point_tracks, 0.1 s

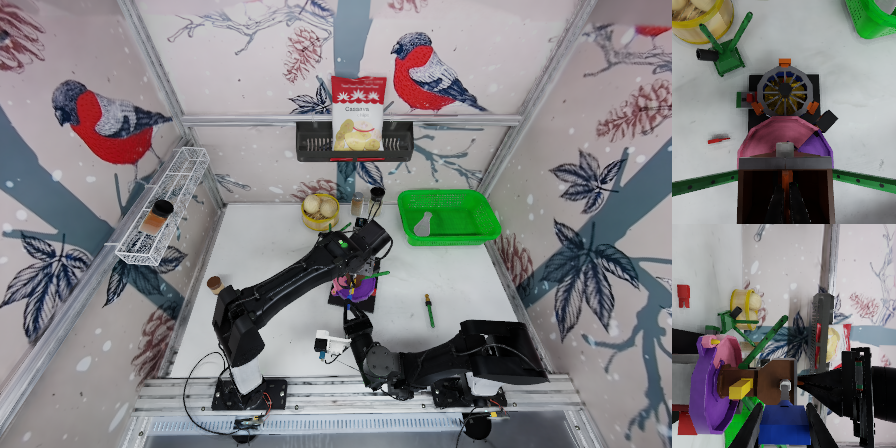R 33 223 736, -31 -73 61, -2 -64 -77, 29. L 59 109 793, 12 15 98, 98 17 -14, 3. Camera 901, 1 -65 -76
0: (364.8, 350.9, 0.663)
1: (348.0, 309.7, 0.755)
2: (348.3, 302.4, 0.717)
10: (353.9, 260.5, 0.675)
11: (360.1, 261.9, 0.791)
12: (352.3, 260.4, 0.795)

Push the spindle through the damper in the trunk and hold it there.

0: (365.0, 350.2, 0.664)
1: (348.2, 307.2, 0.745)
2: (348.5, 304.1, 0.730)
10: (354.7, 259.5, 0.671)
11: (359.7, 261.6, 0.787)
12: (352.9, 260.3, 0.790)
